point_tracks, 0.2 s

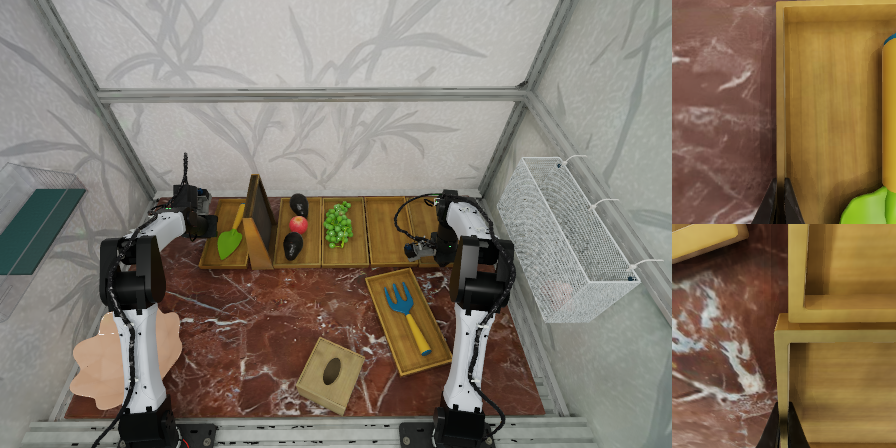R 315 116 1029, 12 65 75, -1 -76 65, 5. L -401 17 1111, 1 12 99, 100 0 -1, 5. Camera 886, 0 -64 -77
0: (447.4, 238.4, 0.939)
1: (443.6, 267.1, 1.021)
2: (441.7, 259.9, 1.038)
10: (194.4, 225.0, 0.992)
11: (214.1, 229.4, 1.111)
12: (206.1, 229.5, 1.112)

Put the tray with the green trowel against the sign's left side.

0: (447.5, 238.4, 0.939)
1: (443.4, 266.3, 1.023)
2: (441.9, 260.6, 1.036)
10: (196.1, 224.7, 0.993)
11: (214.1, 228.6, 1.113)
12: (207.9, 228.6, 1.113)
